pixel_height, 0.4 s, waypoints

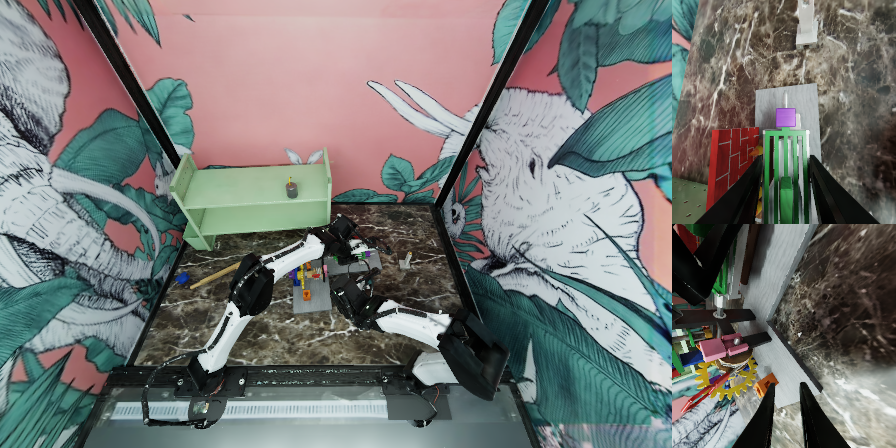R 20 824 355, -36 75 56, 53 66 -54, 22. L 91 811 511, 50 82 28, 11 26 -96, 47. Camera 891, 2 77 63, 100 -2 0

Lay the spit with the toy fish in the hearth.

R336295066500500500499 L353255078500499501453
